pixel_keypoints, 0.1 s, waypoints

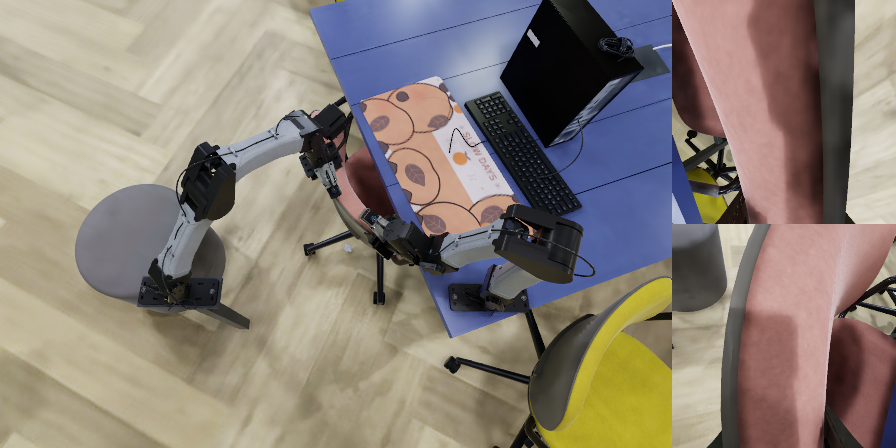R 102 11 1029, -51 -31 80, 61 -79 8, 45. L -24 -148 1059, 20 27 94, -91 41 8, 42. Camera 978, 0 -36 -93

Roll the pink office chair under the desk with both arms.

R564527502530516501542493502 L481390504485423504502413503
